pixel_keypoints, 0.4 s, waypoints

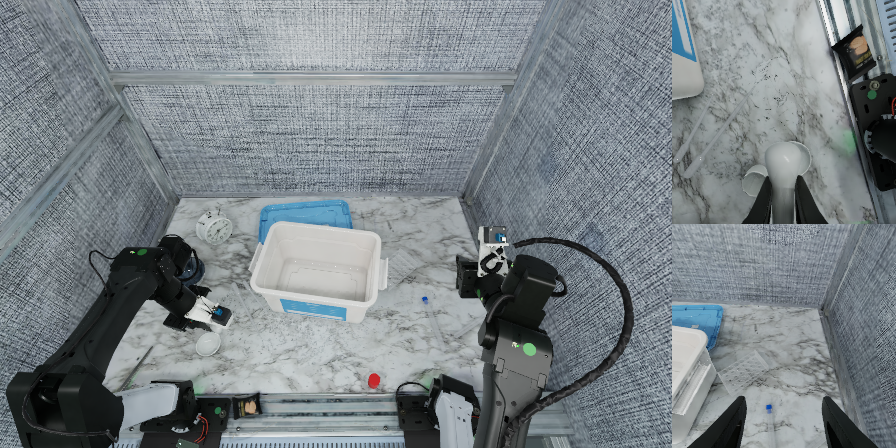R 290 75 654, 5 -43 90, 100 -3 -7, 54. L -302 238 739, 31 68 67, -32 74 -59, 18. Camera 877, 0 -64 -77

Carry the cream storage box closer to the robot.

R658606524614560525651561528 L365583459399627472403615458
